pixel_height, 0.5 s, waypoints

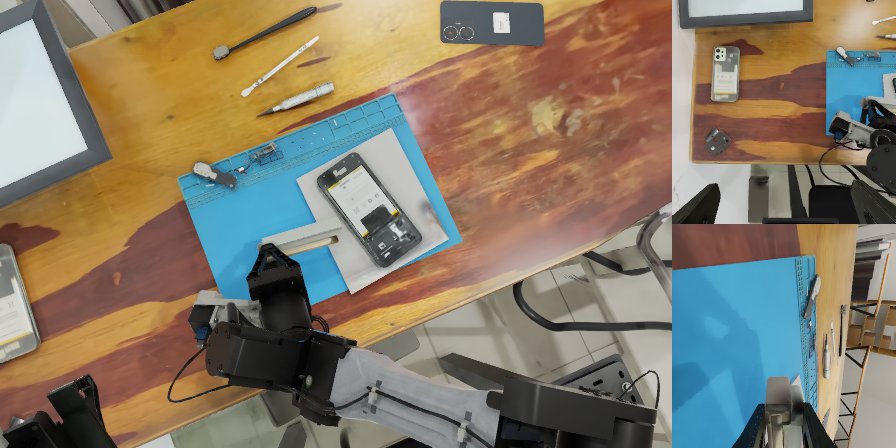R -89 730 77, -26 59 76, -12 -80 58, 26. L -254 476 -80, -19 89 42, 91 0 41, 92. Camera 790, 0 99 17, 100 0 0

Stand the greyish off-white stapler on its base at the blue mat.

R231268053523492498494 L035412315
